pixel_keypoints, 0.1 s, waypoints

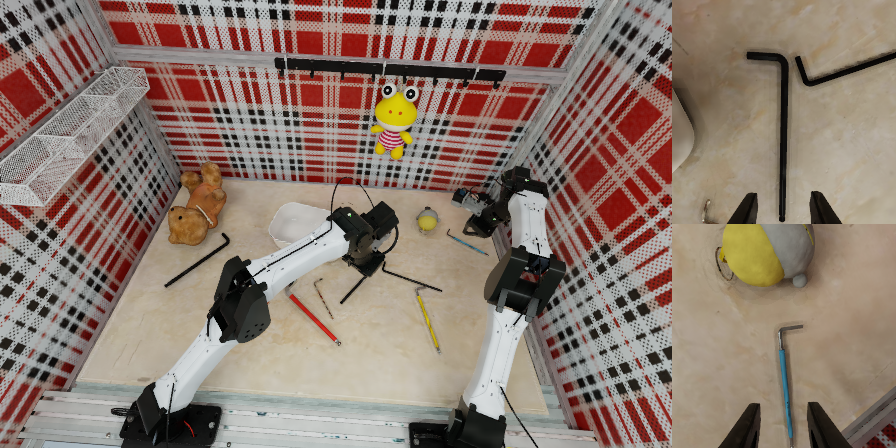R 407 10 919, -22 33 92, 65 -66 38, 34. L 76 110 812, 18 41 90, 75 53 -39, 33. Camera 802, 3 -63 -78

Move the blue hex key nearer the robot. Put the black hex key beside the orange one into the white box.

R651496548622522545629507540 L523553560537580552519562554
